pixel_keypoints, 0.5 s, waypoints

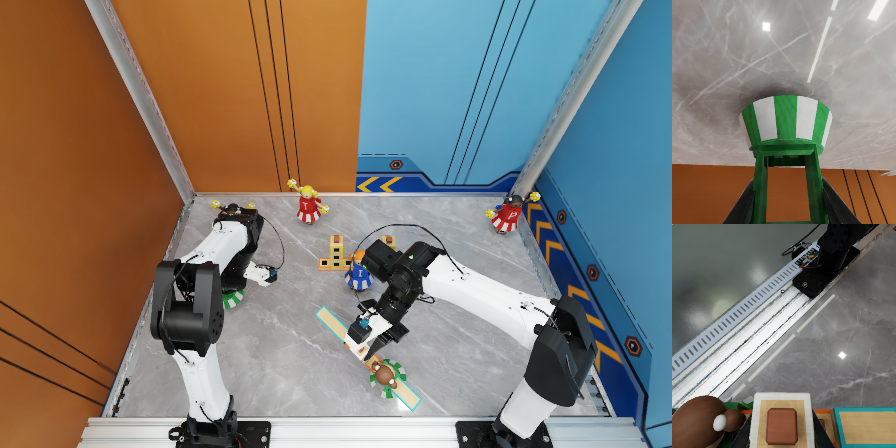R 54 259 710, -51 83 23, -69 -55 46, 31. L -294 162 917, -45 61 65, 12 76 -63, 40. Camera 883, 0 -64 -77

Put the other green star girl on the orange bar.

R557620498530692509523682489 L407547468407591495404583464
